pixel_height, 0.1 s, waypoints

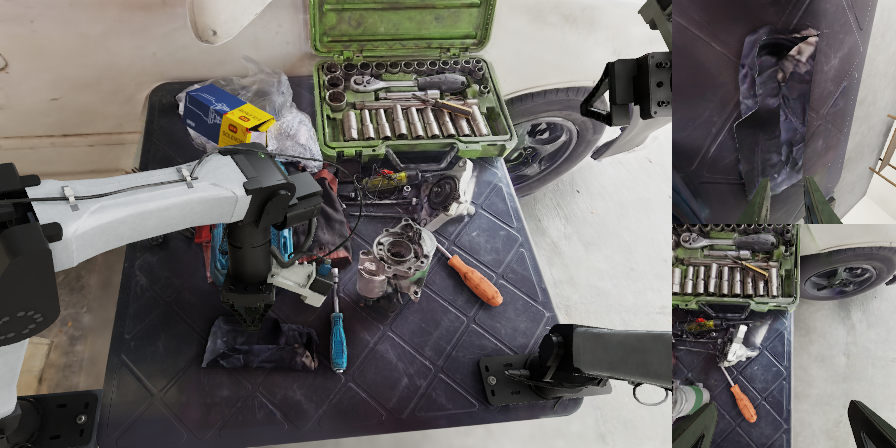R 370 354 356, -7 87 49, 99 1 12, 92. L -97 600 151, -2 84 -54, 1 -54 -84, 25. Camera 662, 4 89 46, 100 -4 0

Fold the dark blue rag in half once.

R625105308 L235301134525500497519
